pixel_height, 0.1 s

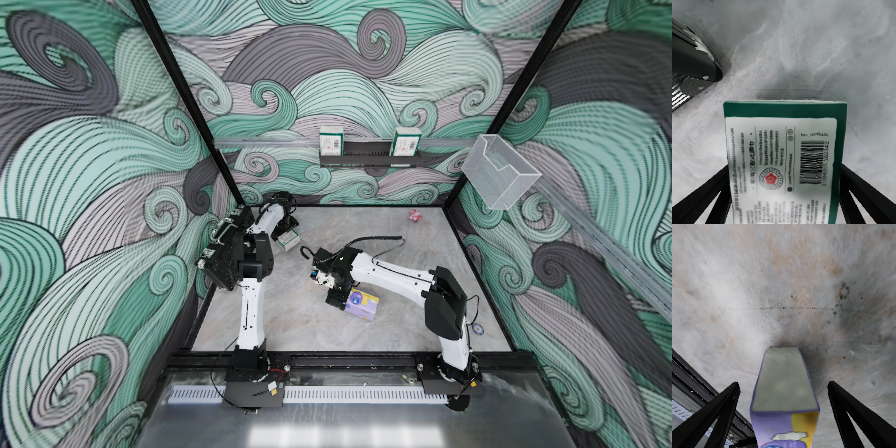R 21 717 274, -3 100 3, 38 -2 93, 93. L -254 758 585, -21 96 20, 69 0 73, 93. Camera 802, 0 76 65, 100 0 0

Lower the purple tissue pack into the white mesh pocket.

R342294087501500502501 L283233044500500500501
